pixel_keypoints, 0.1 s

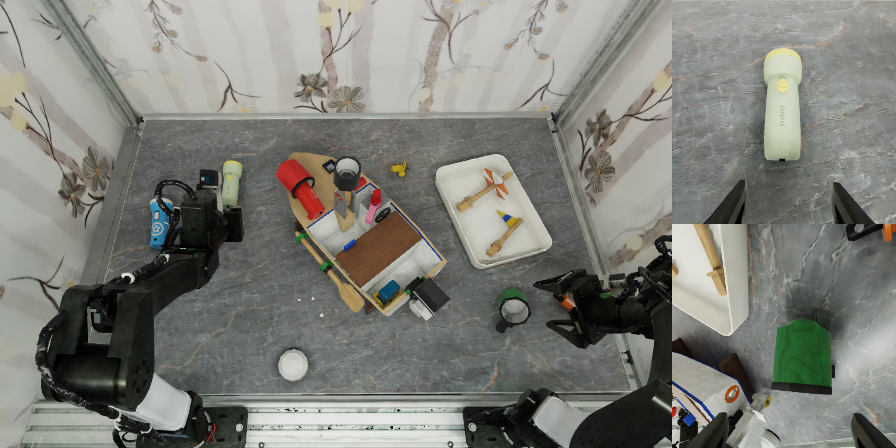R 395 151 756, -42 6 90, 37 92 11, 78. L -249 -28 905, 1 -40 92, 100 2 0, 59. Camera 858, 0 -45 -89

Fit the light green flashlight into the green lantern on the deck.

R769638511698589514714664508 L374515506408483507370483506
